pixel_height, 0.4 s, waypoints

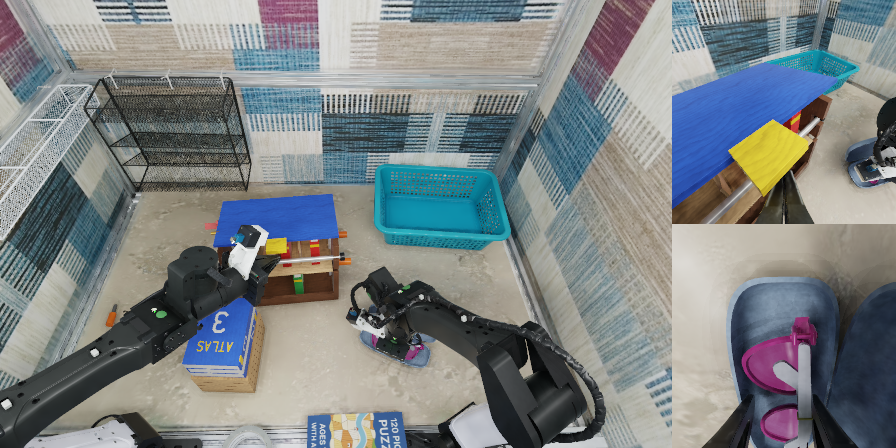R 136 847 332, 5 99 10, 42 -11 90, 41. L -123 632 418, 63 33 70, 75 -3 -66, 0. Camera 876, 0 78 63, 100 0 0

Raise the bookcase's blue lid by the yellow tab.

R394344025500500500459 L266206346509496497500
